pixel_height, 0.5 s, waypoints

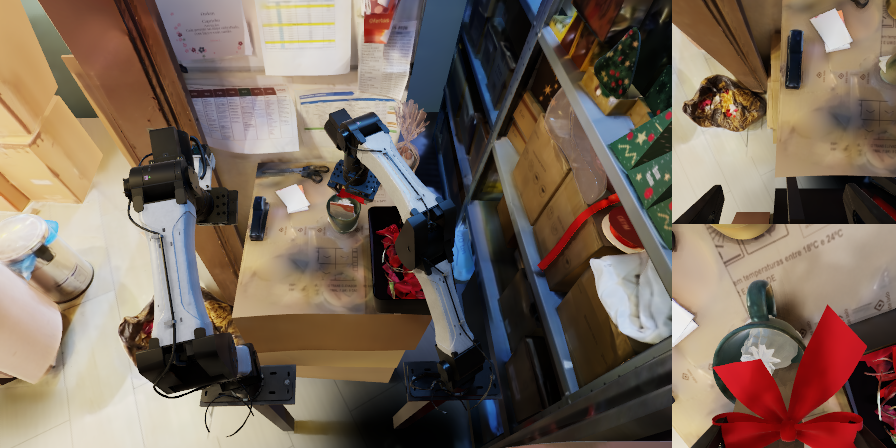R 44 756 590, -2 99 12, 92 6 -38, 70. L -246 620 437, -1 90 43, 100 0 3, 79. Camera 921, 0 83 55, 100 0 0

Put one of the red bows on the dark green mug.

R345196157500483501497 L214214300500500500501
